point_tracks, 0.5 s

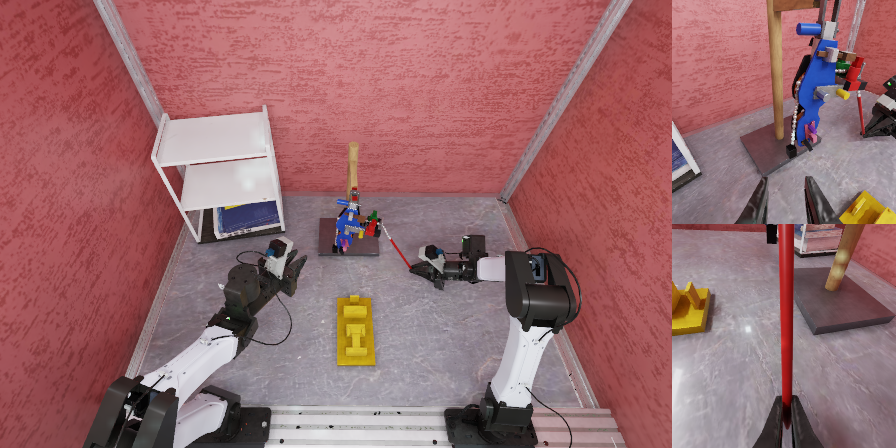R 238 139 997, -87 3 49, 27 -80 53, 6. L -94 81 814, 56 -54 62, 82 45 -35, 26. Camera 901, 1 -63 -77
0: (455.1, 270.8, 0.938)
1: (413.3, 273.2, 0.990)
2: (414.5, 265.6, 1.004)
10: (264.7, 288.2, 0.739)
11: (305.6, 260.8, 0.806)
12: (291.3, 251.9, 0.822)

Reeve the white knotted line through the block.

0: (453.7, 274.6, 0.943)
1: (412.0, 276.8, 0.992)
2: (412.8, 271.2, 1.004)
10: (264.7, 288.1, 0.739)
11: (305.7, 260.8, 0.806)
12: (291.2, 251.8, 0.822)
